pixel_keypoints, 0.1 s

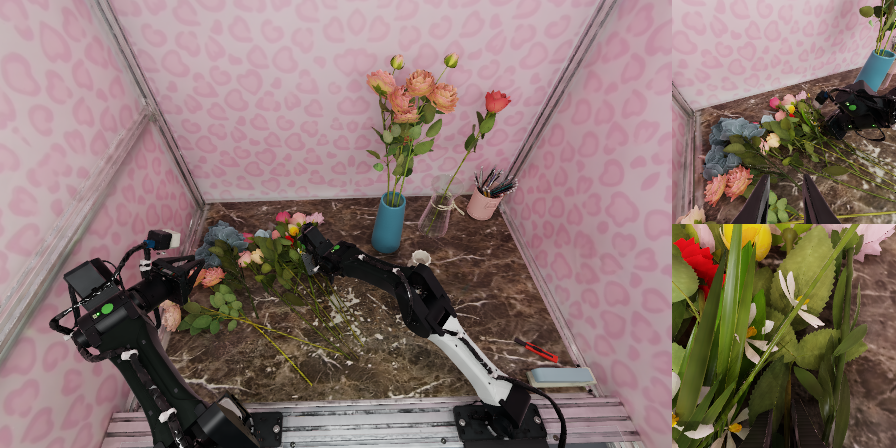R -66 112 1016, -24 7 97, 90 -35 25, 15. L -304 82 670, 37 -42 83, 92 29 -27, 25. Camera 876, -1 -63 -77

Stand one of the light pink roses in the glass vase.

R487551511476551511484547508 L311607500367561501353553499
